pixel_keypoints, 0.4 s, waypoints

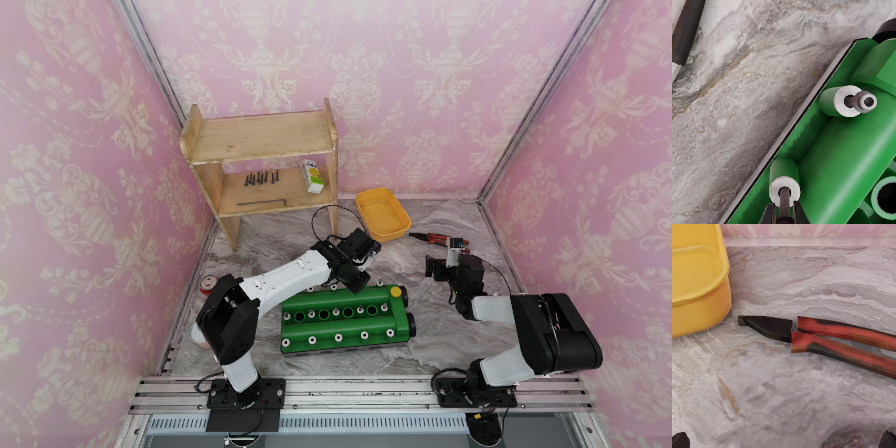R 355 114 934, -3 -42 91, 100 -1 3, 95. L 63 165 831, 30 36 88, 68 57 -47, 10. Camera 885, 0 -63 -77

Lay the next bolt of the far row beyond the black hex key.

R620582500 L481545402502547427496541419
